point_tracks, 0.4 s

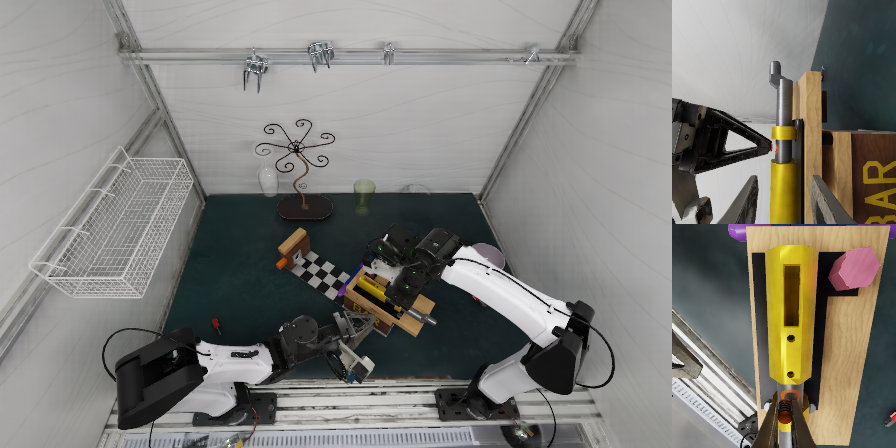R 150 182 752, -13 57 81, 59 -61 53, 9. L 82 242 730, 92 -22 32, -7 72 69, 37. Camera 887, 1 -65 -76
0: (411.7, 276.0, 0.655)
1: (393.0, 300.8, 0.745)
2: (398.6, 292.4, 0.760)
10: (323.5, 340.1, 0.692)
11: (367.9, 328.8, 0.750)
12: (371.2, 317.3, 0.710)

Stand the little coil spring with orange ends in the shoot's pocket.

0: (412.3, 276.0, 0.656)
1: (393.9, 299.8, 0.748)
2: (398.8, 292.5, 0.761)
10: (323.5, 340.1, 0.692)
11: (367.8, 328.8, 0.750)
12: (371.2, 317.2, 0.710)
